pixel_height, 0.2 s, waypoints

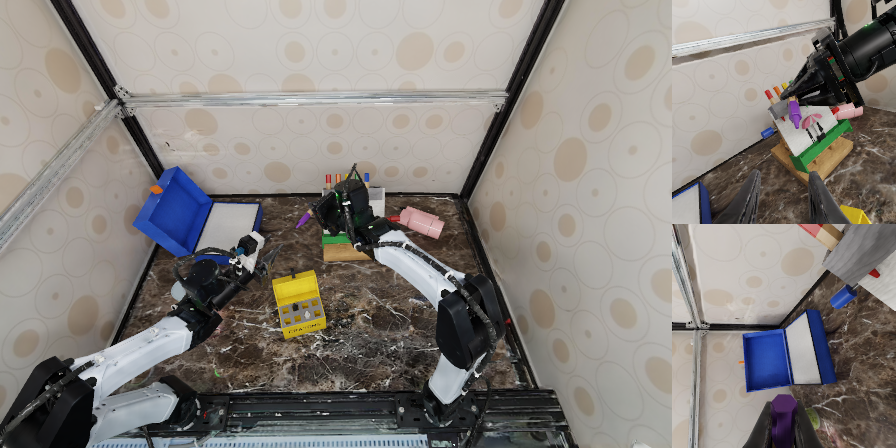R -57 611 562, -61 41 68, 40 90 -18, 15. L -155 619 447, 60 -1 80, 78 22 -58, 35. Camera 897, 0 77 64, 100 0 0

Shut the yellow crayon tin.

R326197303519507490485 L276250252484509516501
